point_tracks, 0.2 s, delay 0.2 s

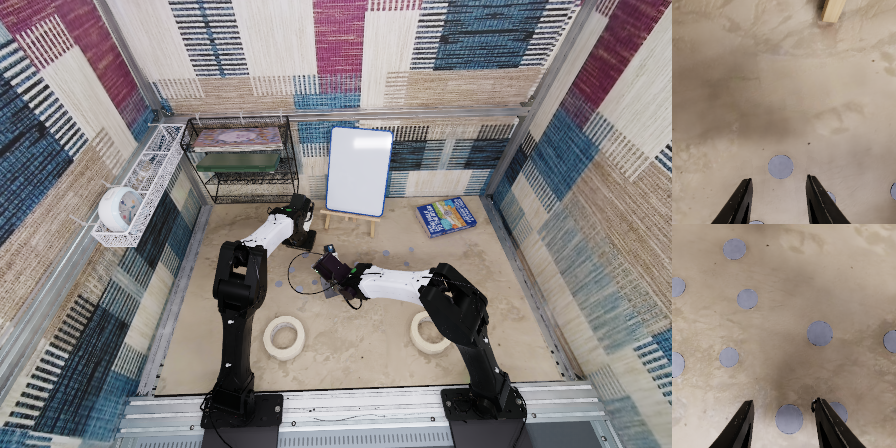R -8 184 967, -20 12 97, 94 -26 23, 41. L -111 74 1046, 9 36 93, 97 18 -17, 40. Camera 908, -2 -63 -78
0: (341.6, 284.0, 0.850)
1: (324.5, 284.2, 0.960)
2: (342.3, 278.5, 0.974)
10: (296.5, 234.0, 0.935)
11: (312.1, 247.0, 1.041)
12: (295.8, 243.7, 1.051)

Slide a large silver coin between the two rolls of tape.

0: (341.7, 287.4, 0.868)
1: (326.0, 288.3, 0.979)
2: (343.1, 282.5, 0.991)
10: (296.5, 234.1, 0.935)
11: (312.1, 247.1, 1.041)
12: (295.8, 243.8, 1.051)
